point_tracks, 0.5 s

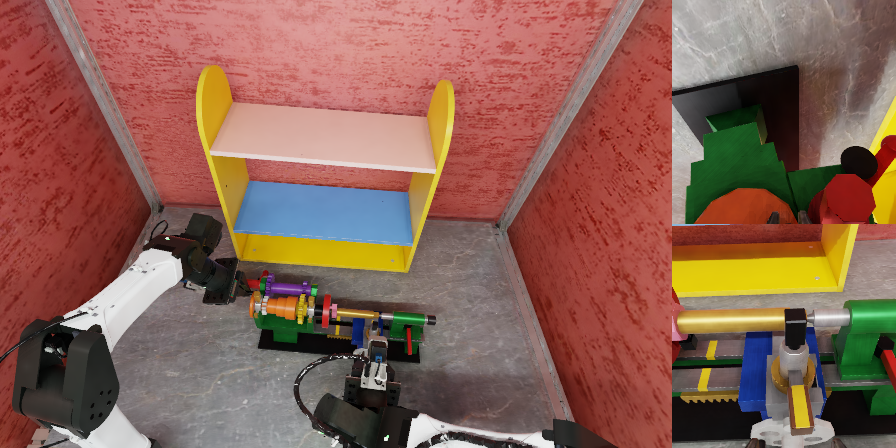R 75 280 734, 10 -44 89, 99 10 -6, 34. L -214 161 828, 42 46 78, 12 -88 46, 9. Camera 882, 3 -66 -75
0: (371.1, 411.1, 0.626)
1: (358.9, 356.9, 0.735)
2: (384.9, 360.2, 0.732)
10: (209.3, 274.7, 0.734)
11: (246.5, 286.4, 0.835)
12: (243.5, 298.6, 0.821)

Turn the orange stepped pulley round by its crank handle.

0: (371.2, 411.1, 0.626)
1: (359.0, 356.9, 0.735)
2: (385.0, 360.2, 0.732)
10: (202.5, 282.4, 0.704)
11: (241.7, 295.9, 0.802)
12: (239.6, 304.5, 0.793)
